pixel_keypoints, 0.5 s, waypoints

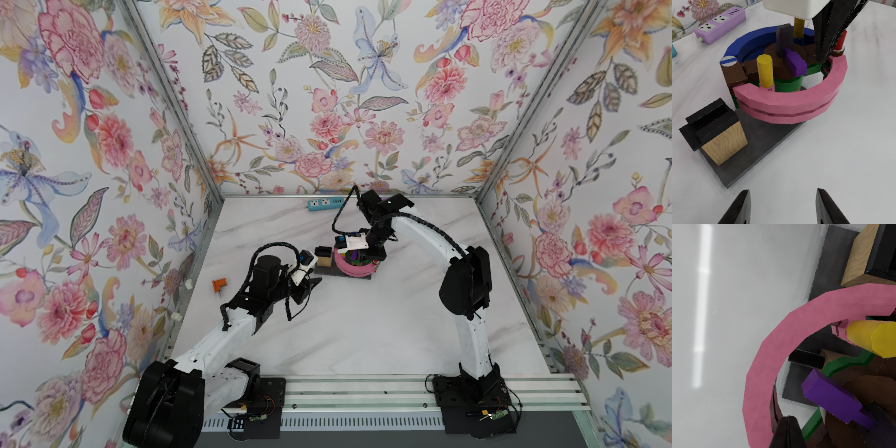R 83 110 888, -31 65 70, -13 -76 64, 0. L -66 156 839, 68 -14 72, 65 59 -49, 36. Camera 892, 0 -63 -77

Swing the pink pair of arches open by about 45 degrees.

R541522519526559519524551518 L446596500485589497472567502
